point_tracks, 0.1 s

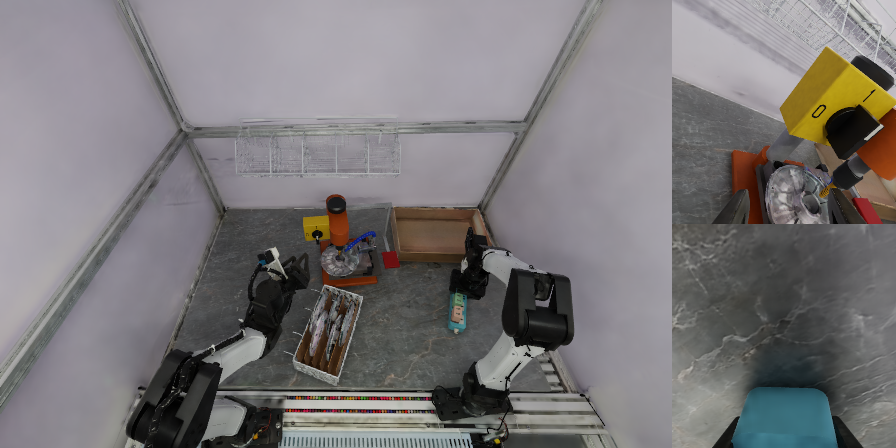R 419 235 930, 2 61 79, 94 26 -23, 47. L -112 105 818, 27 -68 68, 80 -23 -55, 45. Camera 882, -2 -66 -75
0: (472.3, 277.2, 0.835)
1: (448.9, 290.1, 0.938)
2: (469.5, 296.5, 0.923)
10: (282.5, 293.7, 0.737)
11: (306.7, 257.5, 0.800)
12: (291.0, 261.0, 0.836)

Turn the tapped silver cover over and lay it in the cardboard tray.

0: (471.1, 276.9, 0.838)
1: (454.7, 291.1, 0.938)
2: (461.7, 293.1, 0.933)
10: (277.4, 293.3, 0.761)
11: (308.9, 261.4, 0.802)
12: (299.1, 265.0, 0.857)
